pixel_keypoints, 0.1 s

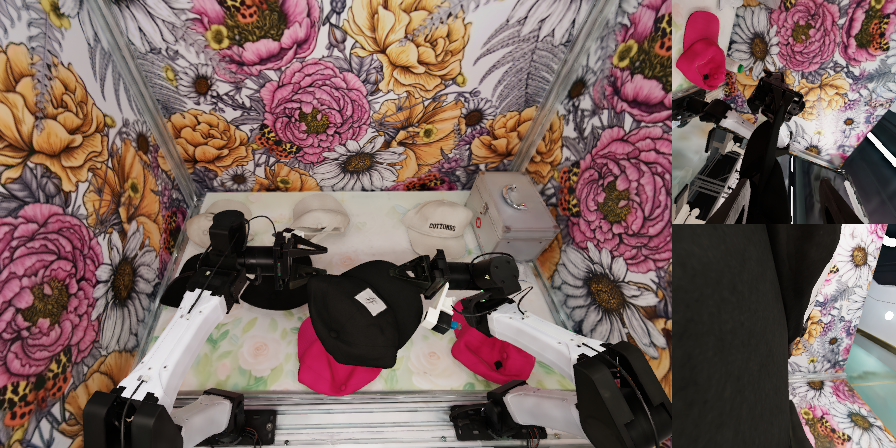R 117 98 642, -99 -6 -15, 15 -60 -79, 5. L -31 75 650, 100 2 5, 4 -89 -45, 50. Camera 866, -1 -65 -76

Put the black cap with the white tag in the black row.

R615577503557577500559570508 L428552509487532509486576508
